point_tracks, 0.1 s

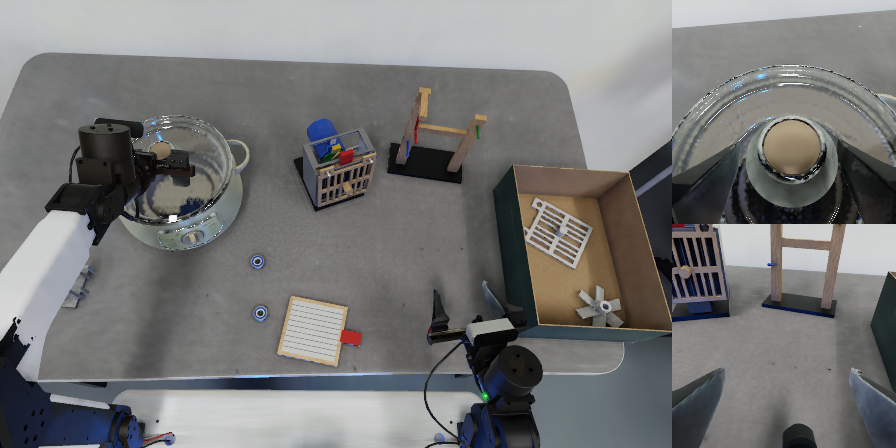R 224 123 786, -17 -75 65, 99 -10 13, 87. L -312 -121 778, 1 -42 91, 100 9 3, 70. Camera 852, 6 -42 -90
0: (487.2, 355.8, 0.709)
1: (432.6, 296.6, 0.779)
2: (489.3, 289.1, 0.793)
10: (130.2, 177.7, 0.669)
11: (185.4, 158.0, 0.779)
12: (134.1, 153.3, 0.777)

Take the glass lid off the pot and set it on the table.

10: (132.2, 176.9, 0.673)
11: (186.9, 157.4, 0.783)
12: (136.2, 152.6, 0.781)
